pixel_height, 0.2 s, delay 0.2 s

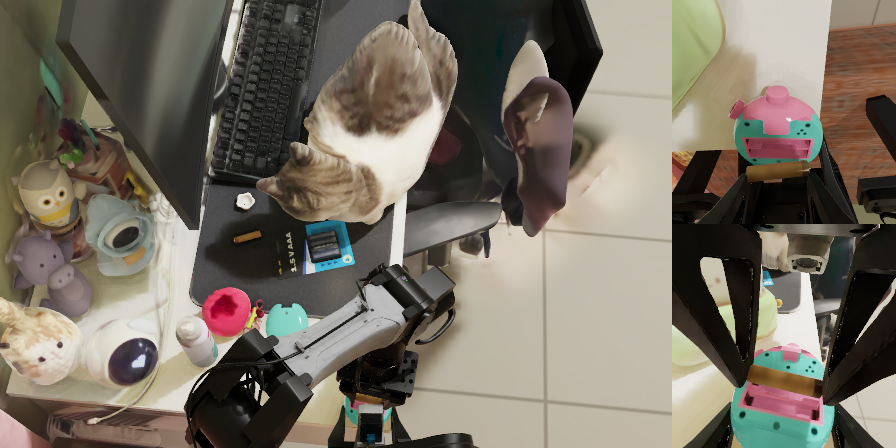R 47 1206 280, 1 30 95, 100 0 -1, 69. L 49 1164 294, -9 96 -27, 98 3 -22, 44. Camera 1219, 0 90 44, 100 0 0

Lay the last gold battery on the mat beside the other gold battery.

R368415013500500500494 L377375116520499490498
